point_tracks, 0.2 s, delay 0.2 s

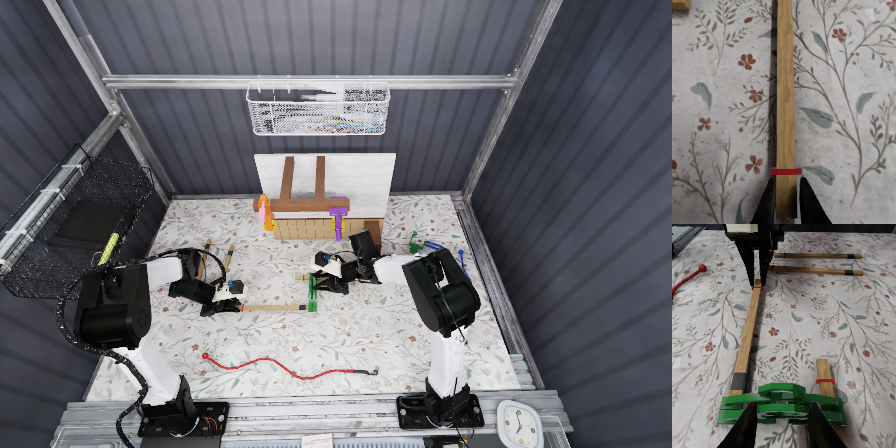R -57 170 926, -88 31 36, -2 -77 63, 34. L -294 244 928, 63 49 60, 1 77 -64, 14. Camera 891, 0 -64 -77
0: (353.3, 271.2, 0.883)
1: (316.5, 290.0, 0.909)
2: (316.9, 273.7, 0.943)
10: (200.5, 291.7, 0.856)
11: (235.3, 312.0, 0.917)
12: (237.6, 301.2, 0.939)

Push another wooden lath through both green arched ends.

0: (353.4, 271.2, 0.884)
1: (317.0, 284.9, 0.922)
2: (317.2, 278.9, 0.935)
10: (205.2, 291.5, 0.857)
11: (240.0, 311.3, 0.918)
12: (242.0, 301.2, 0.939)
